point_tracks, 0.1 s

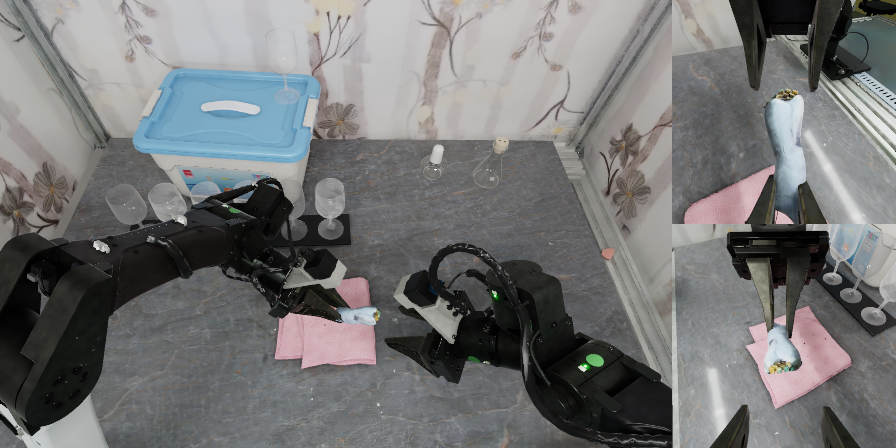R 93 145 584, -76 3 65, 44 -72 54, 51. L 4 132 625, 83 54 12, -41 74 -54, 16. Camera 712, -1 -58 -81
0: (486.3, 340.2, 0.505)
1: (392.7, 349.1, 0.565)
2: (410.4, 306.1, 0.603)
10: (271.0, 269.0, 0.611)
11: (333.5, 321.6, 0.615)
12: (343.2, 301.1, 0.635)

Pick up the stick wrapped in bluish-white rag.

0: (485.7, 337.3, 0.499)
1: (390.1, 346.3, 0.555)
2: (406.9, 302.6, 0.592)
10: (270.9, 269.1, 0.611)
11: (335.7, 316.9, 0.619)
12: (341.1, 305.7, 0.630)
